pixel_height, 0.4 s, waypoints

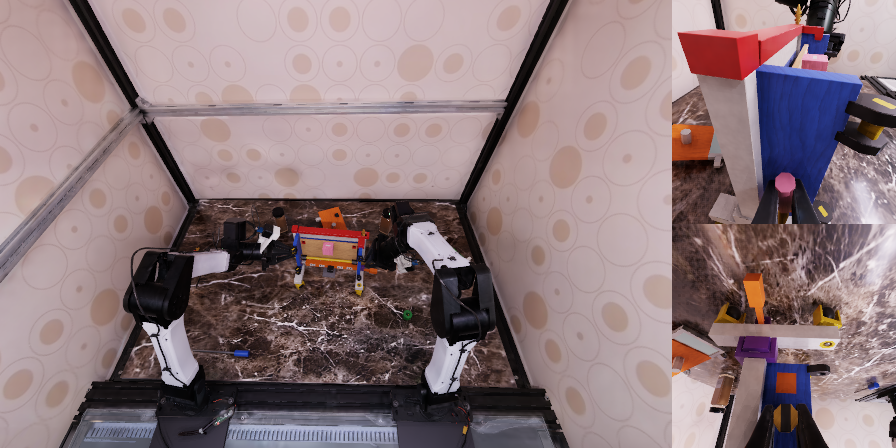R 94 762 482, -53 84 10, -13 4 -99, 14. L -148 748 511, 98 17 8, 9 -5 -99, 11. Camera 885, -1 77 64, 100 1 0

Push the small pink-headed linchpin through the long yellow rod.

R369262123500500500515 L292252143502501499508
